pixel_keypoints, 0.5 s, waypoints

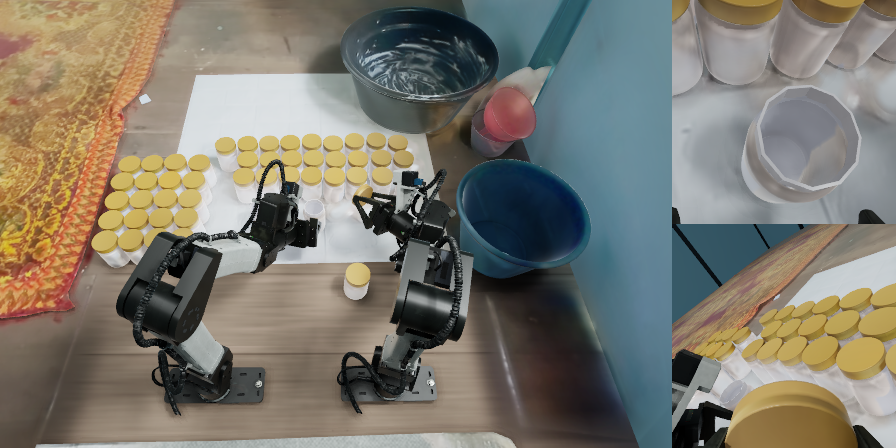R 67 -59 905, -70 -57 43, 61 -18 77, 56. L -84 -3 988, 35 -23 91, 94 15 -32, 85. Camera 891, 3 -55 -83

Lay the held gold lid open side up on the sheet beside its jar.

R570506500525463518533460483 L422479439482471392452498440
